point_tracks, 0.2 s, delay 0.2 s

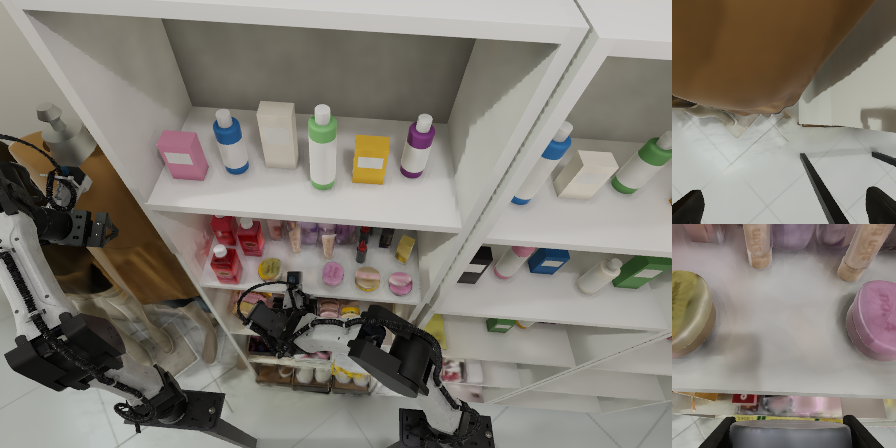R -96 197 979, 7 -31 95, 100 2 -7, 61. L -508 13 770, 4 11 99, 100 7 -5, 94. Camera 1315, 2 -57 -82
0: (291.4, 324.3, 0.865)
1: (284.5, 298.1, 0.982)
2: (315.0, 299.2, 0.977)
10: (43.2, 223.7, 0.650)
11: (117.4, 232.4, 0.767)
12: (64.3, 228.4, 0.772)

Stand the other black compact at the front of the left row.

0: (290.0, 319.6, 0.846)
1: (282.9, 289.7, 0.958)
2: (313.3, 292.1, 0.955)
